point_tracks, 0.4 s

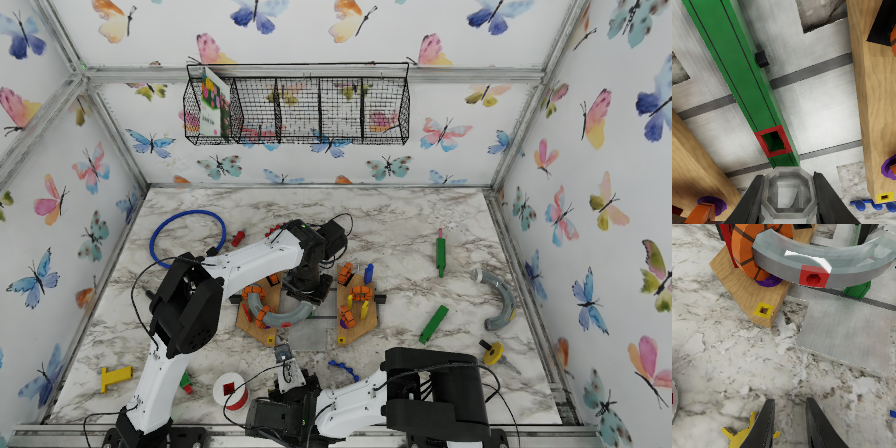R -100 331 823, -25 -17 95, 94 -27 20, 25. L -64 185 905, -1 63 77, 94 26 -21, 36. Camera 883, 0 -63 -78
0: (299.5, 408.6, 0.709)
1: (280.9, 377.1, 0.818)
2: (300.7, 369.9, 0.828)
10: (307.0, 273.6, 0.813)
11: (320.5, 303.3, 0.900)
12: (299.0, 296.4, 0.911)

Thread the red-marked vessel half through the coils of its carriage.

0: (299.5, 408.7, 0.709)
1: (280.7, 377.2, 0.818)
2: (300.8, 369.9, 0.828)
10: (306.0, 274.6, 0.808)
11: (319.0, 304.1, 0.896)
12: (299.0, 296.6, 0.908)
